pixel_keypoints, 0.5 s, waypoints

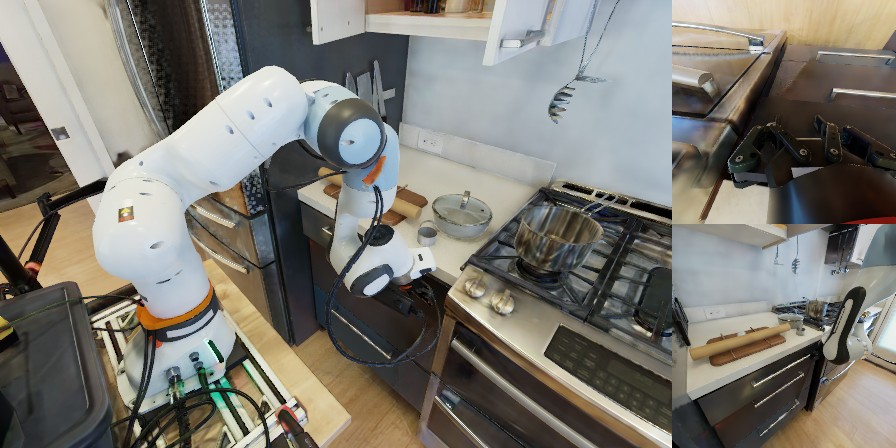R 252 221 985, 45 57 68, -67 -28 68, 66. Camera 627, -3 -81 -58

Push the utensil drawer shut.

R577578515601614513578595514
